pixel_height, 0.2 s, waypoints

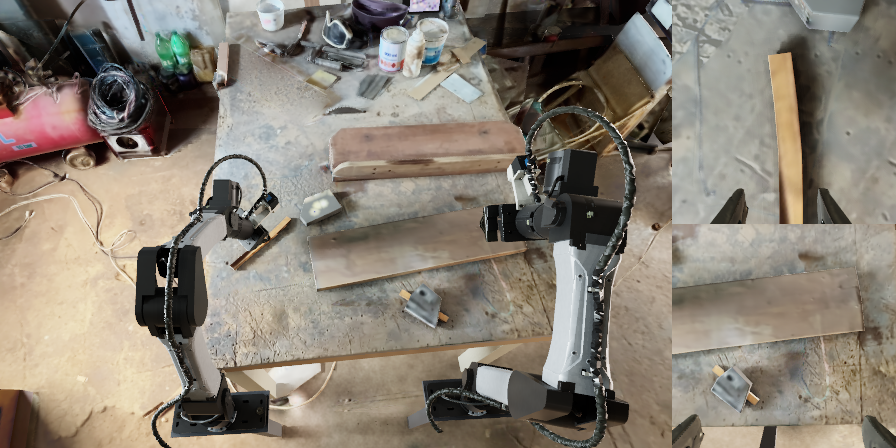R 322 653 378, -3 87 49, 100 0 7, 93. L -214 932 511, 31 89 35, 70 4 -71, 43. Camera 975, -1 87 50, 100 1 0

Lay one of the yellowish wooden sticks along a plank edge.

R508223323 L262241017494500500500
